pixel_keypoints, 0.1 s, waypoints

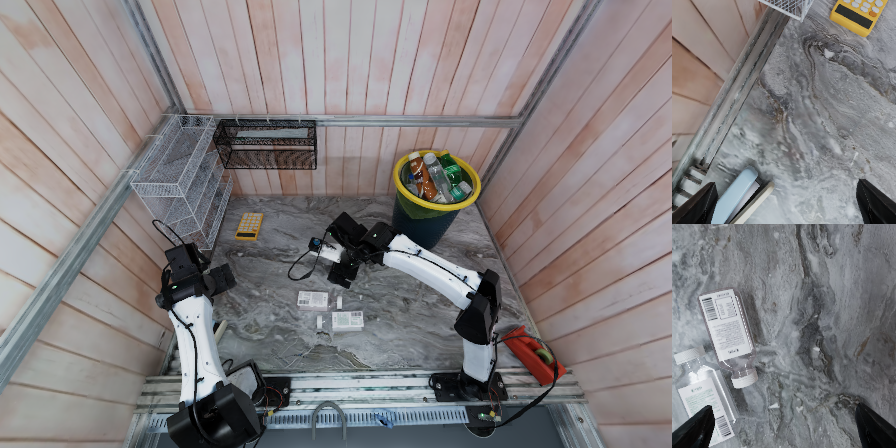R 7 126 809, -34 37 86, 30 -83 48, 90. L -357 171 771, -25 15 96, 88 -37 29, 90. Camera 895, 1 -62 -78

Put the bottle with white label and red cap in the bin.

R499566537489621512494567533 L367594500397576502355603498
